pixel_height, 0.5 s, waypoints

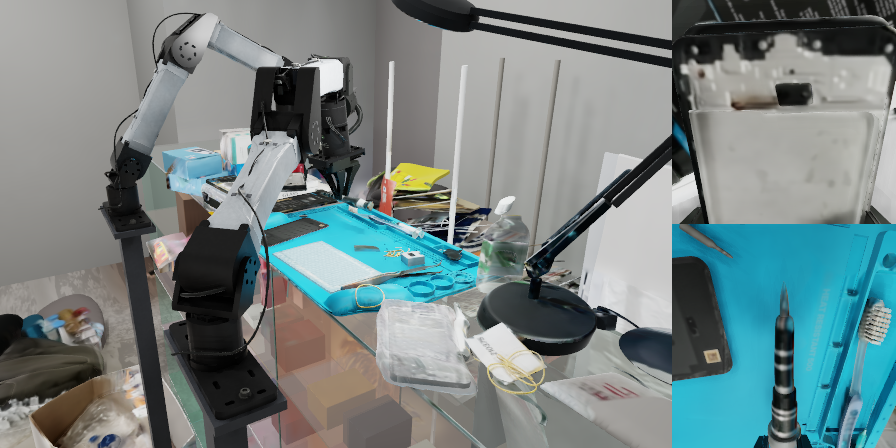R 10 302 1011, 11 99 6, 77 -12 62, 14. L -117 325 1232, 1 99 -13, -99 0 -13, 74. Camera 371, 0 34 94, 100 0 0

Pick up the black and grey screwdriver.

R355186090510526511486 L294165075501501500486
